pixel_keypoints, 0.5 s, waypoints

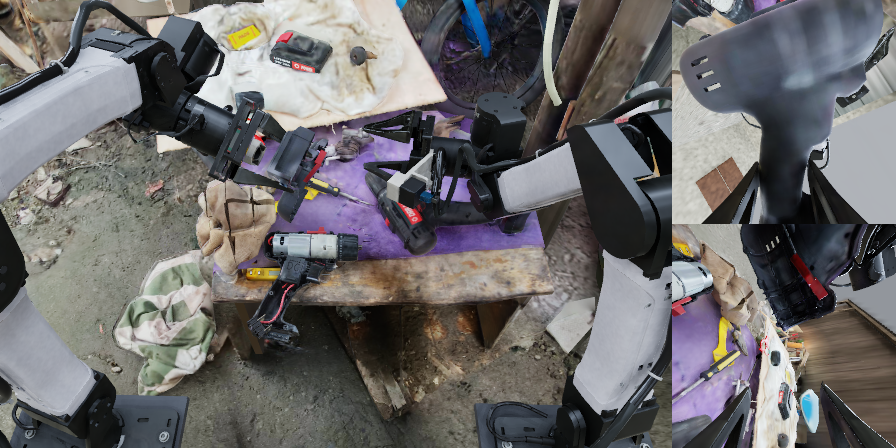R 55 -116 741, -97 -15 20, -3 -73 -68, 64. L -52 -67 595, 89 41 20, 42 -91 -2, 43. Camera 703, 0 -56 -83

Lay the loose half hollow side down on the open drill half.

R601363452531391494535315550 L371410471452485543421510569
